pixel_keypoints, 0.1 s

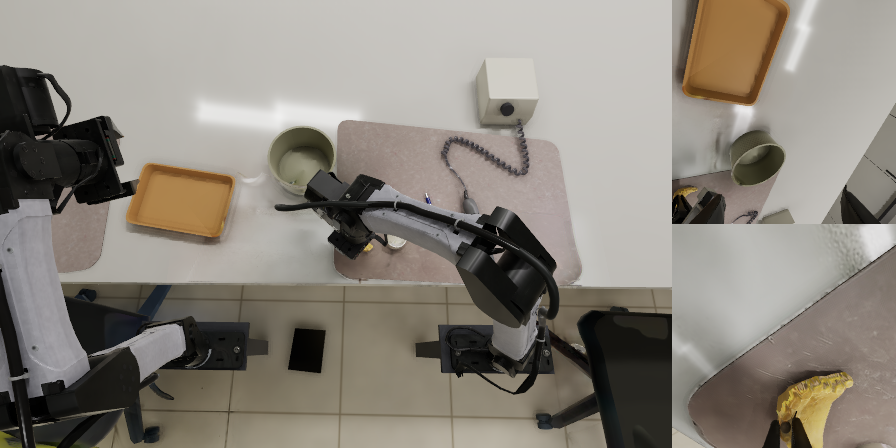R 39 40 867, 0 30 95, 64 -74 23, 5. L -325 -98 615, 2 -20 98, -25 -95 -19, 65. Camera 871, -1 -30 -95

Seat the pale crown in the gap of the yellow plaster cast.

R521504499513538498524519501 L237411500280366501298443499
